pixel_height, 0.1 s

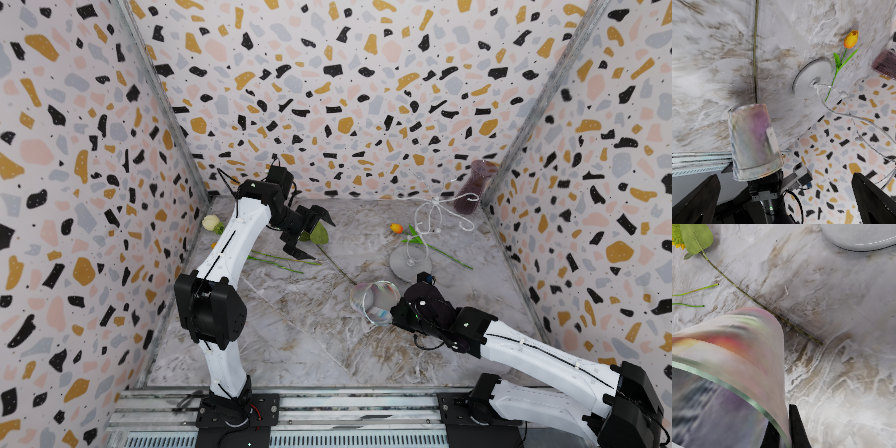R 186 760 340, -35 77 53, 86 49 -13, 6. L -20 637 480, 65 75 10, 48 -51 71, 98. Camera 885, 2 76 65, 100 -3 0

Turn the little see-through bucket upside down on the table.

R386290153535482515494 L321242245497500500500
